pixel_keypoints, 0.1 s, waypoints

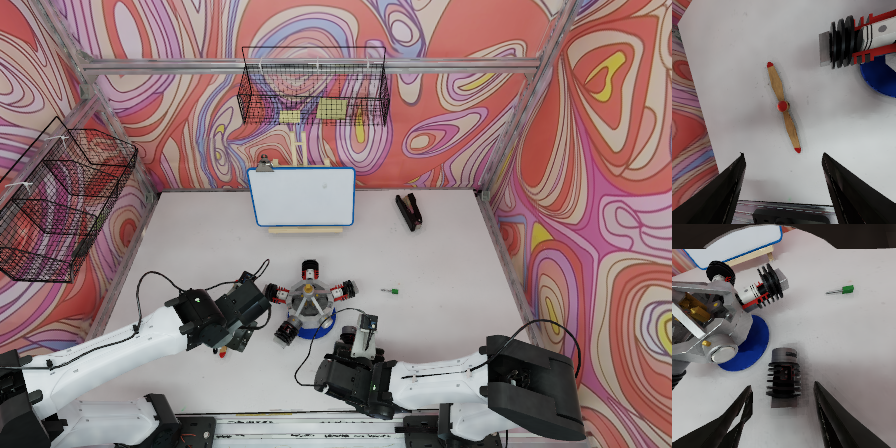R 41 287 826, -12 -20 97, 97 20 16, 61. L -250 220 785, -23 18 96, 87 47 12, 75. Camera 881, 0 -64 -77

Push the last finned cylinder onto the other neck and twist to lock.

R527725500501672499535681500 L385640545416648535377619549
